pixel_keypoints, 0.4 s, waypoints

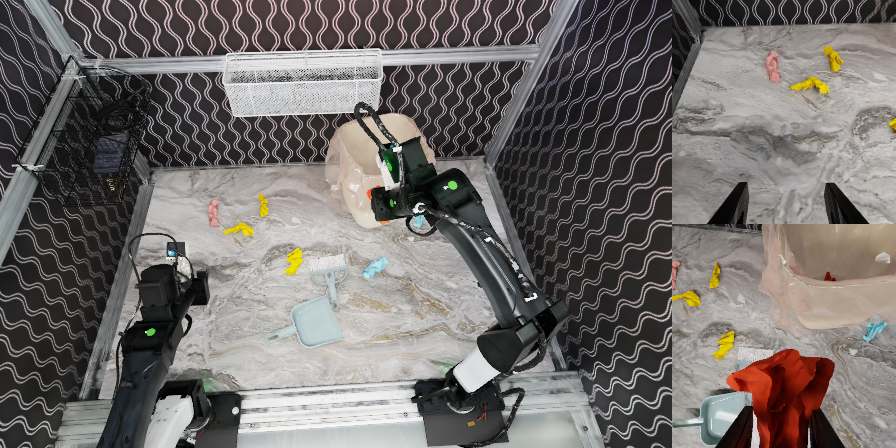R 100 -43 822, -26 1 97, 95 -17 26, 35. L -333 116 894, -5 -36 93, 100 -5 4, 51. Camera 974, 0 -55 -83

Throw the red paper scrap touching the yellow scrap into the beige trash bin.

R578394547541387533561384532 L342616500373573500346575500
